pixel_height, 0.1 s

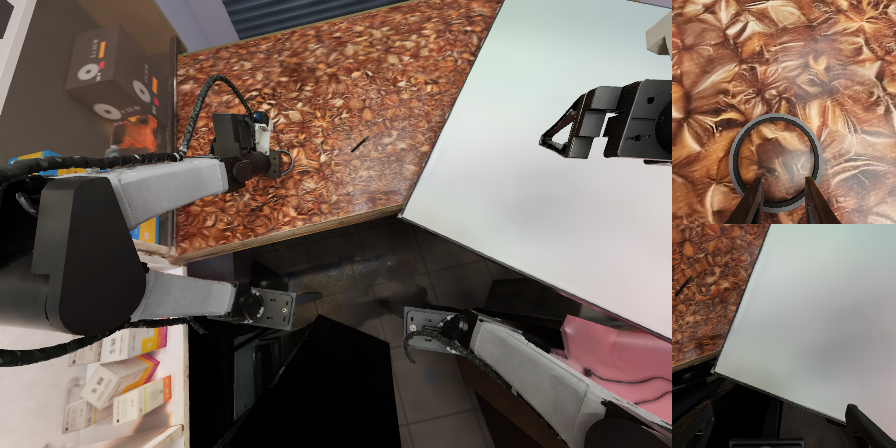R 301 253 178, 6 89 46, 99 0 -14, 93. L -210 518 349, 10 78 61, 99 1 -17, 31. Camera 567, -7 95 29, 100 7 0

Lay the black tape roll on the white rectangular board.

R591141315 L265155067511495498501
